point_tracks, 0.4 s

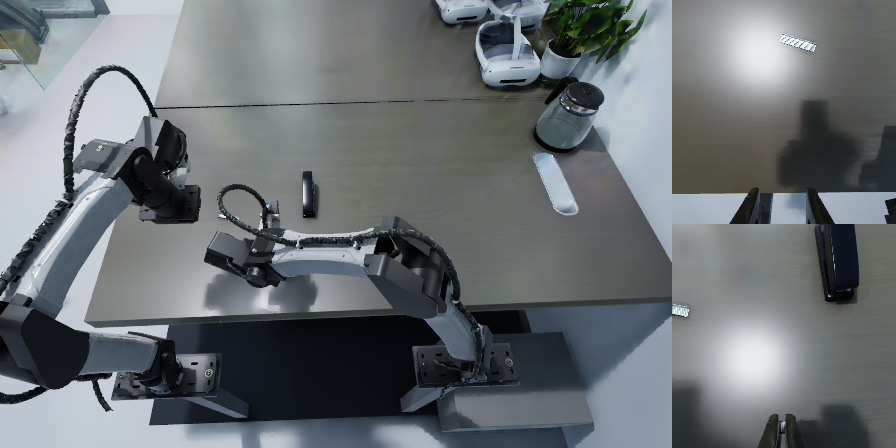R -138 47 850, -2 -21 98, 100 4 3, 6. L -298 -14 750, -1 28 96, 100 -2 2, 28. Camera 833, 1 -52 -85
0: (266.4, 260.7, 0.733)
1: (269.5, 244.3, 0.850)
2: (280.8, 244.8, 0.851)
10: (161.0, 195.6, 0.634)
11: (199.2, 216.5, 0.750)
12: (175.2, 217.1, 0.749)

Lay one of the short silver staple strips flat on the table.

0: (290.3, 216.5, 0.713)
1: (290.5, 229.4, 0.830)
2: (299.9, 229.3, 0.830)
10: (161.0, 195.6, 0.634)
11: (199.1, 216.5, 0.750)
12: (175.3, 217.1, 0.749)
